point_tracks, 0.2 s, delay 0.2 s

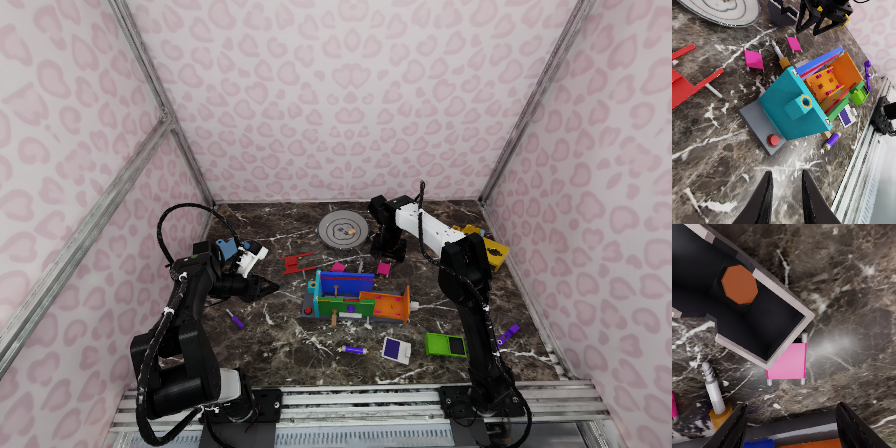R 169 121 968, 3 67 74, 94 23 -24, 59. L -172 171 790, 78 18 60, 60 6 -80, 23. Camera 874, 0 -66 -75
0: (390.8, 237.4, 0.879)
1: (375.2, 257.3, 0.977)
2: (398.4, 263.4, 0.958)
10: (228.7, 284.3, 0.717)
11: (276.3, 288.6, 0.773)
12: (269.5, 284.9, 0.807)

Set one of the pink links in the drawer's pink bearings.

0: (390.1, 236.3, 0.882)
1: (374.4, 255.3, 0.982)
2: (397.3, 261.8, 0.964)
10: (228.7, 284.3, 0.717)
11: (276.3, 288.6, 0.772)
12: (269.5, 284.8, 0.807)
